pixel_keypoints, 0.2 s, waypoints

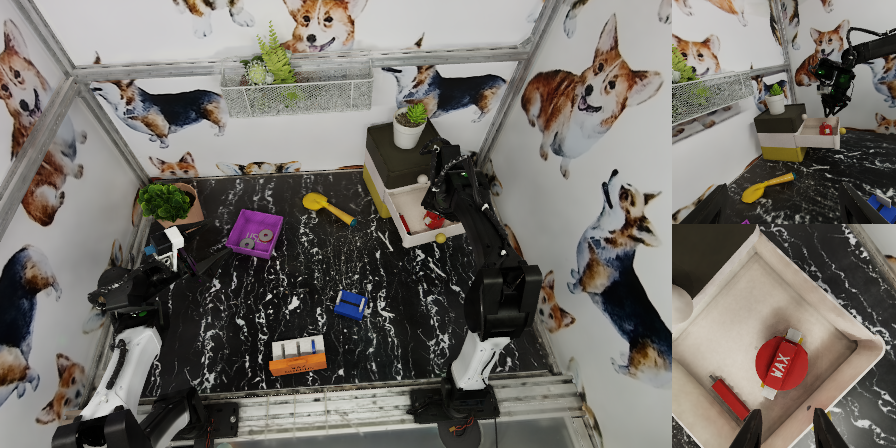R 280 -41 951, 18 15 97, 87 43 -22, 35. L -246 28 735, 80 -57 20, 60 74 -30, 76. Camera 954, -1 -56 -83

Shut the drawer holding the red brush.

R620476479593475479618479491 L329573500394549499368493501
